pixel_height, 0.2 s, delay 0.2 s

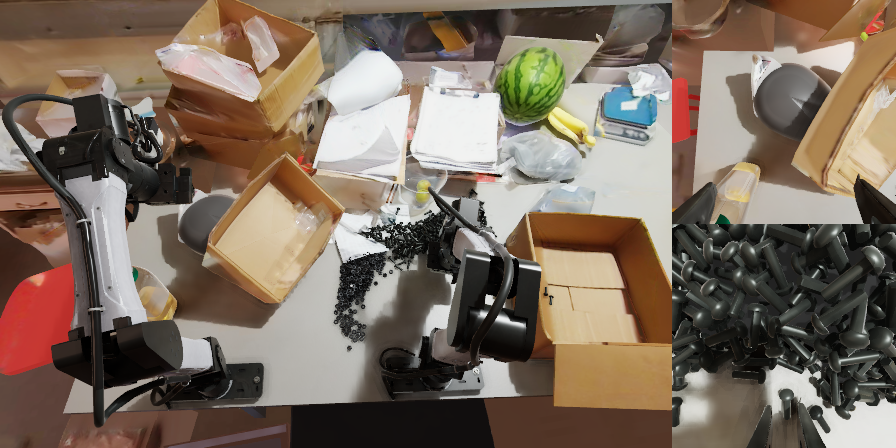R 246 845 435, 4 96 28, 98 0 -17, 15. L -328 553 439, -4 88 48, 100 1 6, 92. Camera 865, -2 83 55, 100 2 0

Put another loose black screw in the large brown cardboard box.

R442267016498500501499 L165193312
